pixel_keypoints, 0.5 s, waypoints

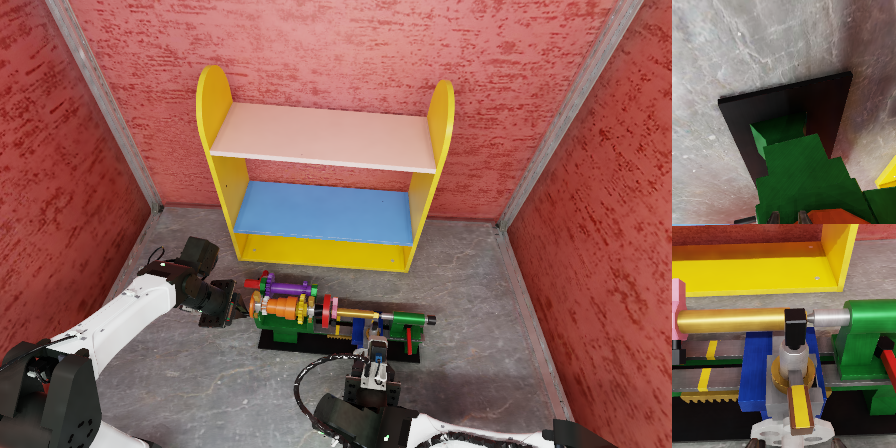R 75 280 734, 10 -44 89, 99 10 -6, 34. L -219 208 819, 43 47 77, 11 -88 47, 9. Camera 882, 3 -66 -75

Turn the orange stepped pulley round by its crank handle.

R535778500525698500548703500 L370609502408625500406638506
